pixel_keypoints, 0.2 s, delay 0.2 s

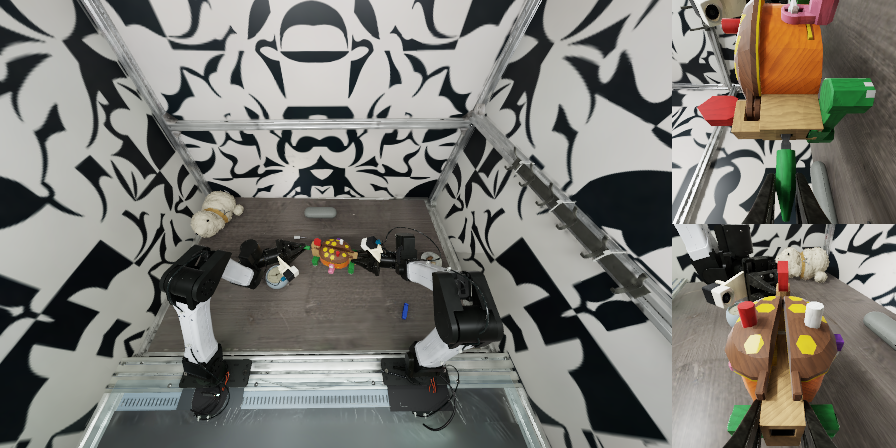R 72 122 774, -93 -2 36, 25 -76 60, 26. L -129 90 810, 93 -26 25, -2 64 76, 13. Camera 801, 1 -63 -78

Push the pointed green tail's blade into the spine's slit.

R553554500519554508520547488 L436547502468537487467533499
